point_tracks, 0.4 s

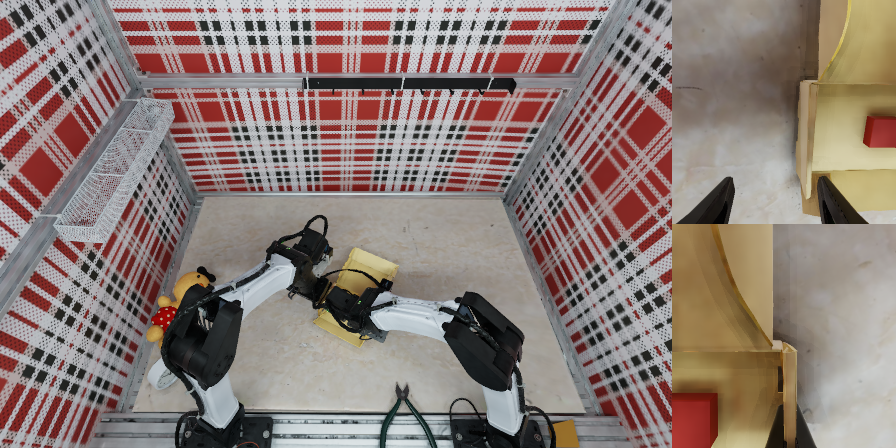R 104 271 914, 22 29 93, 88 35 -32, 5. L -60 189 918, 17 46 87, 87 34 -35, 60. Camera 911, 0 -62 -78
0: (368.1, 321.9, 0.802)
1: (369.8, 320.6, 0.918)
2: (378.1, 324.7, 0.910)
10: (302.9, 278.7, 0.813)
11: (326.7, 298.6, 0.903)
12: (302.2, 286.7, 0.932)

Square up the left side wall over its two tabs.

0: (368.1, 321.9, 0.802)
1: (370.6, 321.0, 0.917)
2: (377.3, 324.3, 0.911)
10: (302.3, 279.4, 0.811)
11: (326.3, 299.2, 0.901)
12: (301.8, 287.1, 0.930)
